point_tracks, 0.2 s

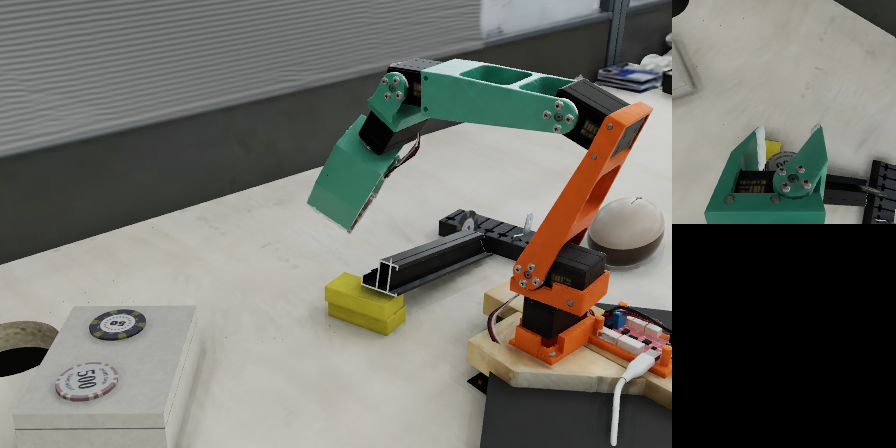R 3 -20 651, -37 63 68, 41 -54 73, 37. Camera 352, -1 -91 -42
0: (404.2, 87.7, 0.569)
1: (325.2, 218.4, 0.630)
2: (354.2, 181.5, 0.671)

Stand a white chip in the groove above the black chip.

0: (408.8, 76.3, 0.586)
1: (356.2, 201.6, 0.660)
2: (366.8, 189.5, 0.674)
